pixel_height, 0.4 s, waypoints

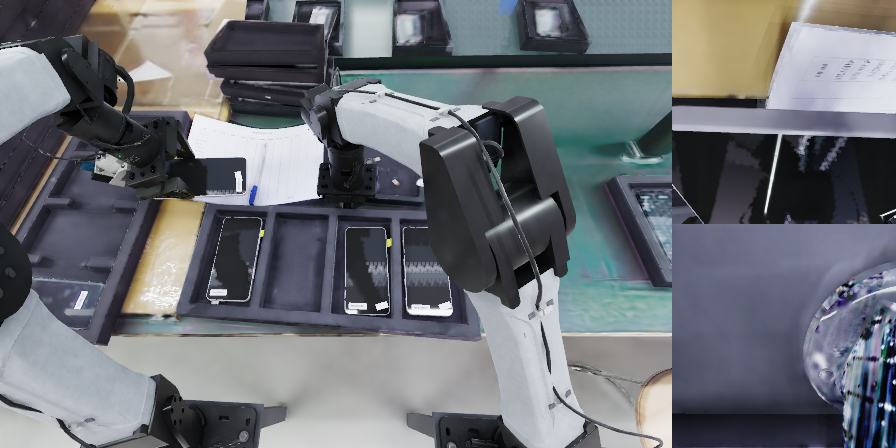R 9 538 339, 2 100 2, 100 -2 -7, 19. L -271 439 343, 27 94 21, -13 -18 98, 76. Camera 551, -2 88 48, 100 3 0

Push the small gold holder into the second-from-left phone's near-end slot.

R348209006496499499488 L187175111501499501483
